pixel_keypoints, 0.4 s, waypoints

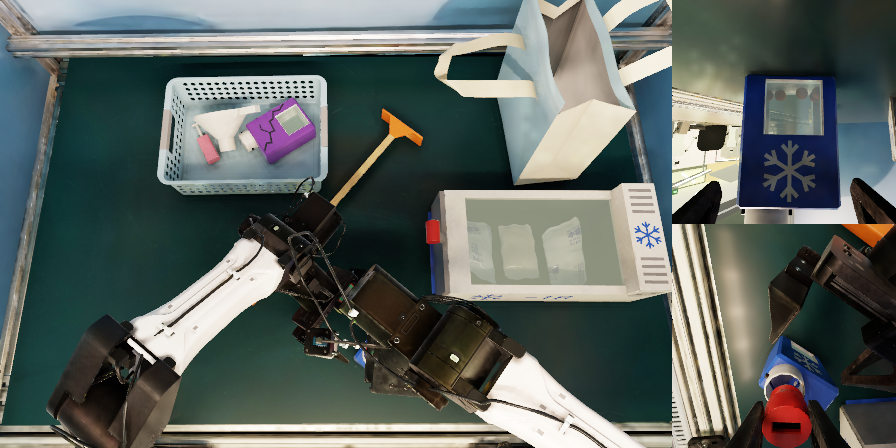R 58 176 664, -24 27 93, 9 -95 30, 30. L 35 164 741, 64 65 40, 61 -75 26, 92. Camera 853, -1 -29 -96

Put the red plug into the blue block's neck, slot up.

R574686500541701507542679493 L490608527561629525518720528
